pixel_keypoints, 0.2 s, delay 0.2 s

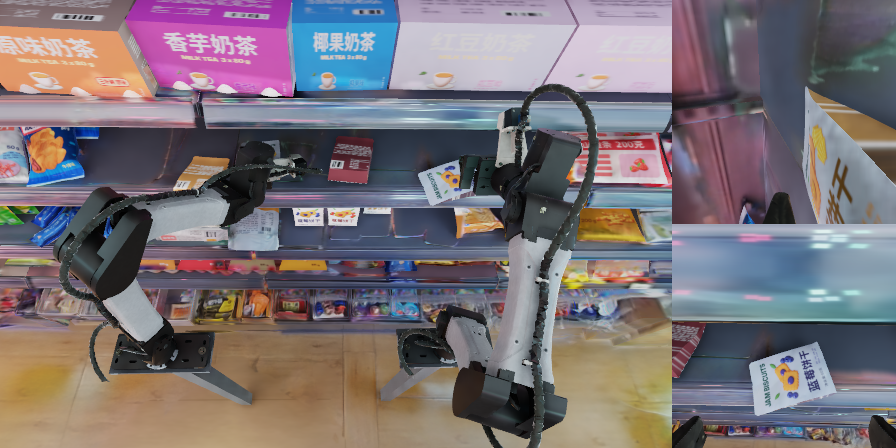R 286 -119 729, -4 -47 88, 100 -1 3, 93. L -185 -172 929, -7 -61 79, -1 79 61, 0. Camera 1111, 2 -49 -87

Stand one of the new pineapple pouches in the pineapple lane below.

L420431544425410548424399551
